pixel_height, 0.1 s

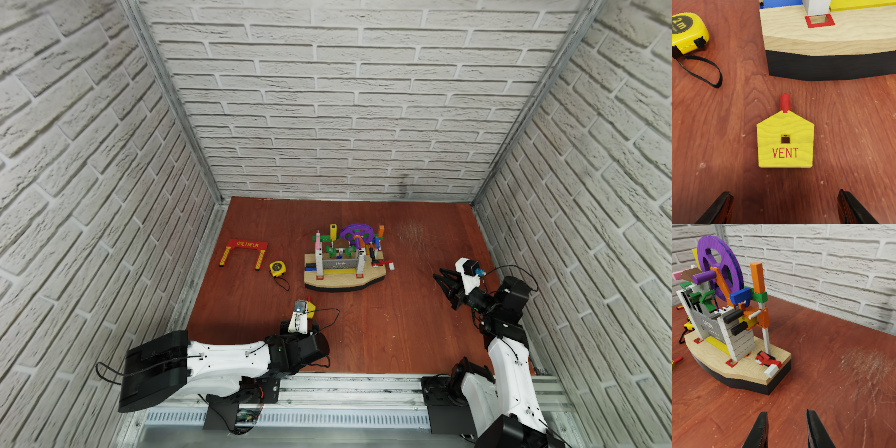R 316 706 370, -62 22 75, 77 0 64, 25. L -90 867 284, 8 64 76, 99 0 -11, 67. Camera 915, 1 79 62, 100 -2 0

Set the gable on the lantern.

R441275209500500500501 L303320041500498499501
